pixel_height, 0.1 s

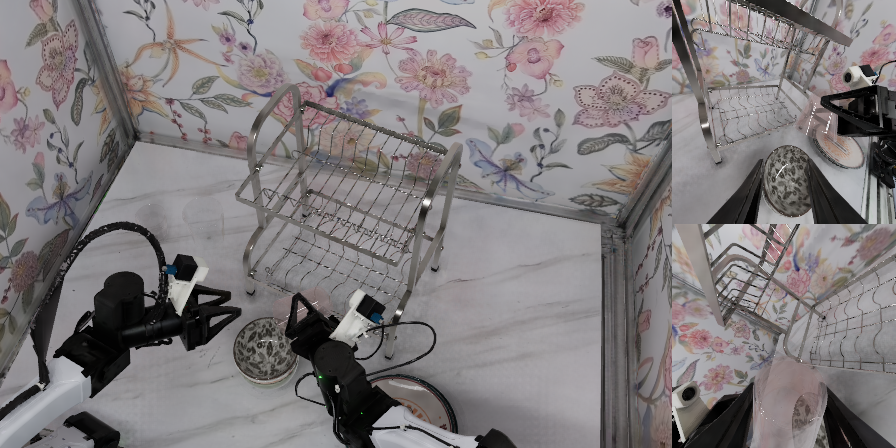R -43 989 559, -30 15 94, 57 82 5, 63. L -180 990 565, 87 26 41, 47 -27 -84, 43. Camera 1204, 0 80 59, 100 0 0

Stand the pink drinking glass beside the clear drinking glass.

R310310221487503546495 L236309225512509491501
